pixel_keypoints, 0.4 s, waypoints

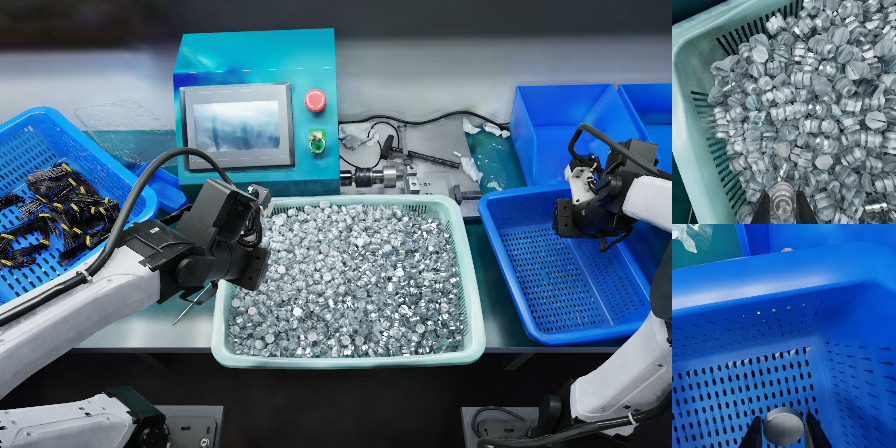R 438 3 823, 6 15 99, 100 2 -6, 23. L -134 60 710, 22 10 97, 92 31 -24, 14. Camera 779, -2 -54 -84

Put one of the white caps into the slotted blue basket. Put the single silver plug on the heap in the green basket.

R748525530705537524724537527 L398559527435562526420555522
